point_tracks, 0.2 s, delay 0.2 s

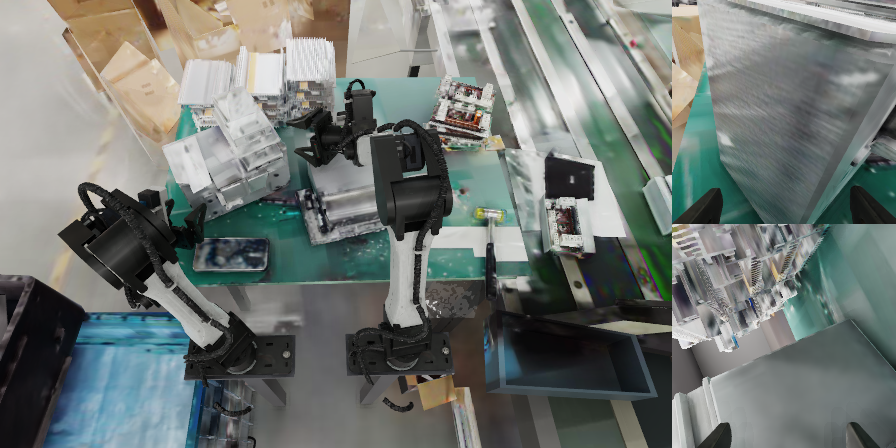R -93 -201 931, -86 -15 48, 20 78 59, 67. L -326 -38 879, 26 -74 62, 96 14 -23, 76. Camera 833, 2 -49 -87
0: (341.1, 139.0, 0.873)
1: (290.8, 119.1, 0.905)
2: (300.6, 153.4, 0.957)
10: (156.9, 249.5, 0.805)
11: (205.8, 209.4, 0.869)
12: (166.9, 203.4, 0.890)

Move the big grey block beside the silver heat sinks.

0: (340.3, 139.7, 0.866)
1: (288.7, 120.8, 0.897)
2: (298.9, 155.3, 0.948)
10: (159.7, 250.4, 0.803)
11: (210.6, 211.6, 0.864)
12: (172.7, 203.3, 0.887)
